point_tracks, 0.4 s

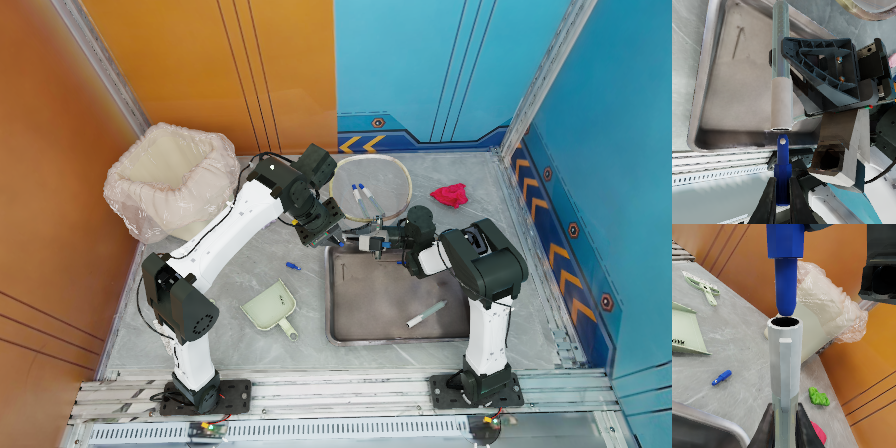R 24 29 891, -100 -4 7, 3 -99 -14, 14. L 7 37 785, 50 51 70, 79 -60 -13, 10. Camera 912, -2 -55 -84
0: (394.0, 237.5, 0.883)
1: (345.2, 242.3, 0.894)
2: (345.7, 228.8, 0.889)
10: (308.9, 211.7, 0.701)
11: (344.5, 236.5, 0.783)
12: (333.6, 244.7, 0.787)

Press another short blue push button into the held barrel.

0: (394.0, 237.4, 0.883)
1: (345.3, 239.5, 0.893)
2: (345.6, 231.6, 0.890)
10: (308.8, 211.4, 0.708)
11: (342.0, 237.5, 0.791)
12: (334.9, 242.9, 0.793)
